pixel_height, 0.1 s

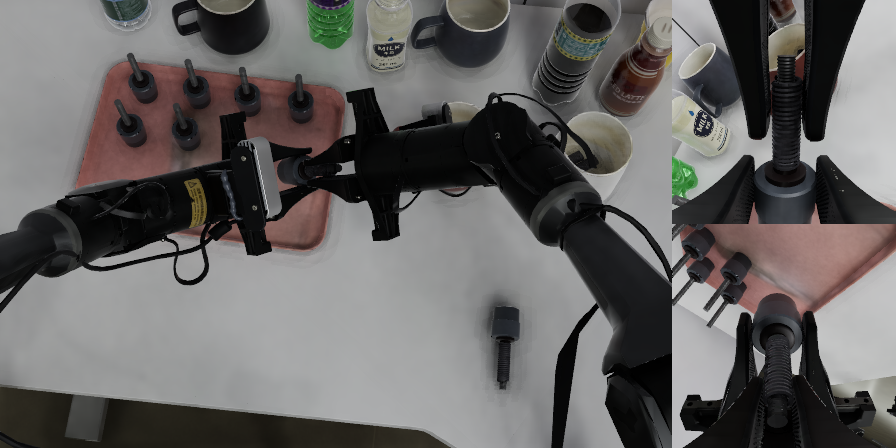R -16 777 338, -74 65 19, 19 47 -87, 13. L -36 814 354, 78 47 42, 18 47 -86, 32. Camera 950, 0 94 34, 100 0 0

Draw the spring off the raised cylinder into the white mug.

R321171176503508487487 L302171135498493511497
